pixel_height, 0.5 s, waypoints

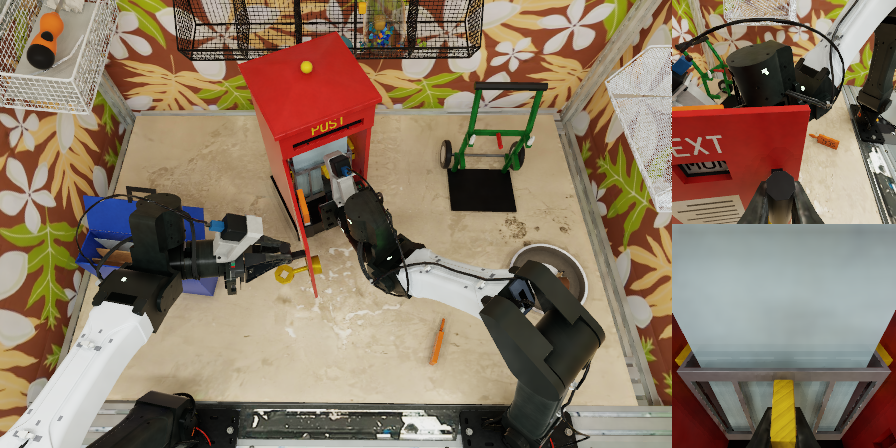R -26 678 439, -42 21 88, 90 1 43, 12. L -92 597 252, 96 21 16, 17 0 -99, 17. Camera 855, -1 89 45, 100 2 0

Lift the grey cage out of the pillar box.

R340204160498501498488 L283253258500500500494
